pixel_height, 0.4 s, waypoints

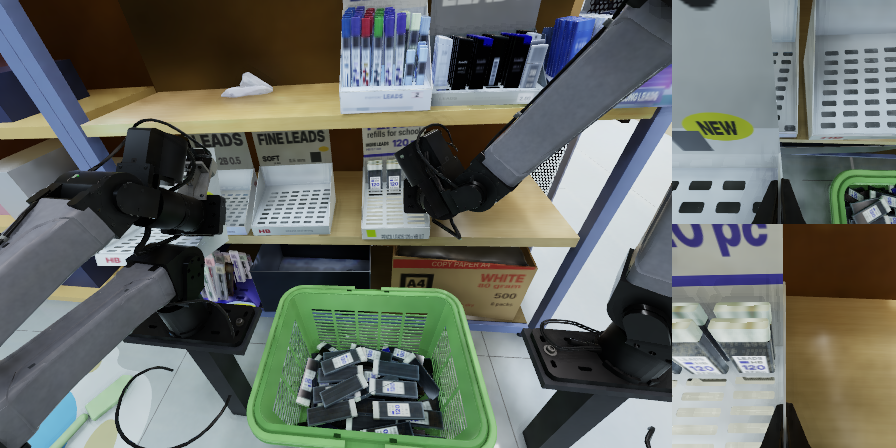R 165 338 534, 13 46 88, 99 -4 -13, 2. L -257 322 457, 5 68 73, 100 2 -8, 3. Camera 405, -5 61 79, 100 8 0

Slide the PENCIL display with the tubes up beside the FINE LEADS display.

R407186075504506505498 L219213098505503497497
